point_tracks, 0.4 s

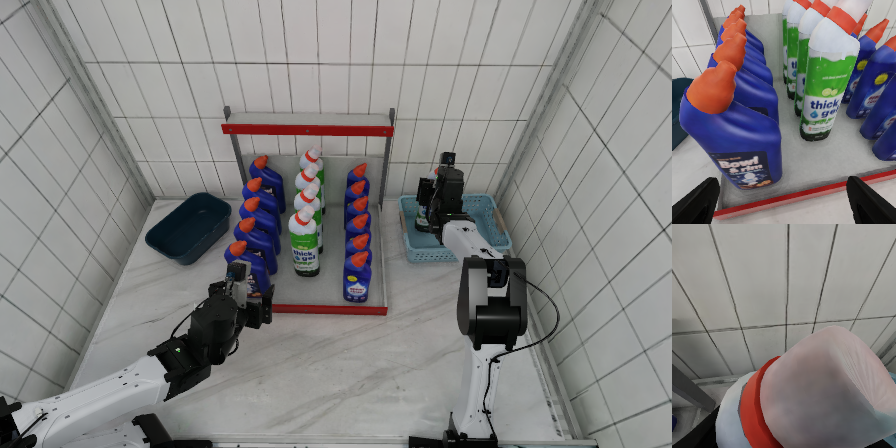R 280 -113 1019, 14 -49 86, 99 12 -10, 66. L -185 136 815, 20 -50 84, 98 18 -13, 86. Camera 900, 0 -65 -76
0: (442.0, 202.1, 0.916)
1: (421.7, 181.3, 1.023)
2: (453.4, 184.6, 1.014)
10: (228.0, 324.9, 0.713)
11: (275.3, 290.2, 0.808)
12: (229.8, 280.5, 0.821)

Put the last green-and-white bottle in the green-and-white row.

0: (442.0, 202.2, 0.916)
1: (429.0, 182.0, 1.021)
2: (446.0, 183.8, 1.016)
10: (194.4, 321.8, 0.708)
11: (251.5, 291.8, 0.794)
12: (209.6, 276.6, 0.818)
